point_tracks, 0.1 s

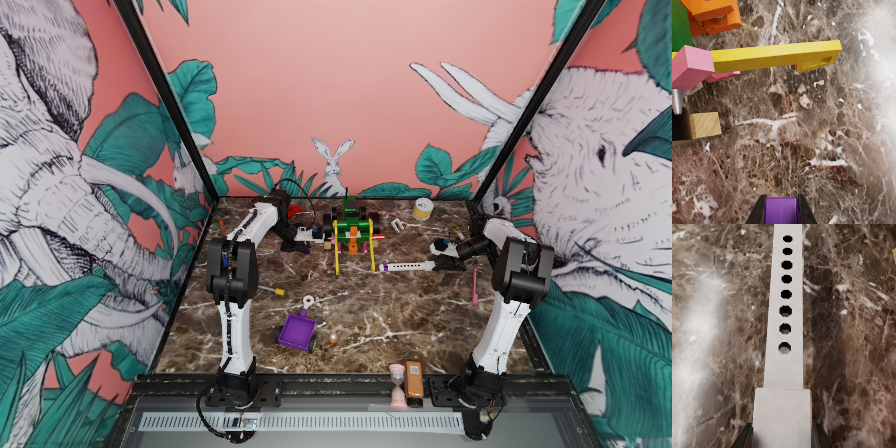R 341 141 945, -72 47 51, -6 -77 63, 30. L -99 88 936, 51 56 65, -17 81 -57, 15. Camera 880, 2 -63 -77
0: (467.4, 250.1, 0.883)
1: (436.1, 271.0, 0.929)
2: (432.0, 258.5, 0.960)
10: (285.1, 230.4, 0.858)
11: (306.1, 253.9, 0.926)
12: (308.5, 245.1, 0.946)

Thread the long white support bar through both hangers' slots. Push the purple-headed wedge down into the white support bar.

0: (462.3, 250.1, 0.899)
1: (430.3, 266.4, 0.955)
2: (428.8, 261.4, 0.967)
10: (285.6, 234.0, 0.833)
11: (314.4, 251.8, 0.895)
12: (315.1, 246.5, 0.906)
